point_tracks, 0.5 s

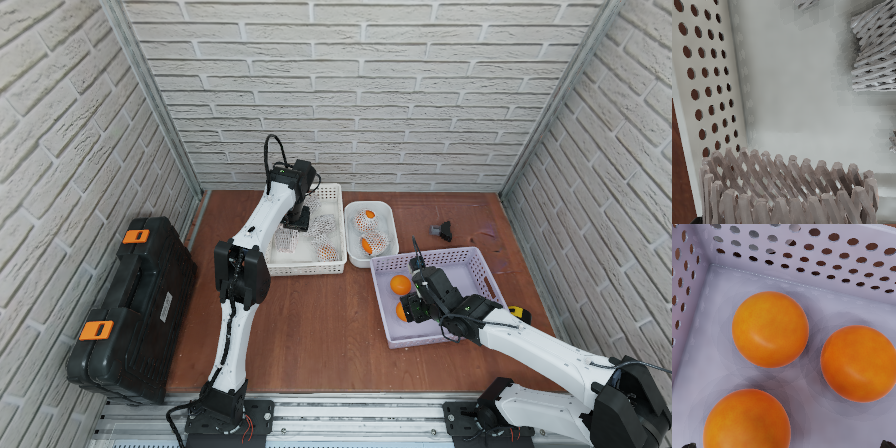R 221 193 859, -9 2 100, 94 -32 9, 79. L -145 9 971, -21 43 88, 97 18 15, 68. Camera 897, 0 -63 -78
0: (437.3, 307.1, 0.740)
1: (402.0, 302.9, 0.855)
2: (436.2, 290.4, 0.864)
10: (291.4, 208.0, 0.865)
11: (302.1, 229.5, 0.977)
12: (273.0, 224.2, 0.964)

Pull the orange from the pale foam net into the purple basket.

0: (432.0, 309.6, 0.768)
1: (395.7, 313.4, 0.873)
2: (428.2, 302.0, 0.895)
10: (291.4, 207.9, 0.865)
11: (300.4, 229.1, 0.976)
12: (274.8, 224.5, 0.965)
